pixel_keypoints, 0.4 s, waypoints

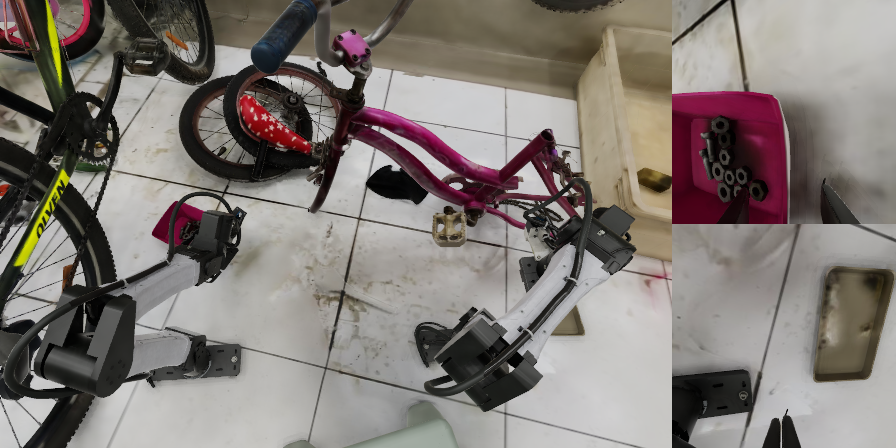R 414 121 734, 17 37 91, 98 -12 -13, 0. L -317 47 924, -29 -15 95, 77 56 32, 39. Camera 877, 0 -47 -88

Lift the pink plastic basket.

R736599553699618547725616540 L377542502389536502370518502
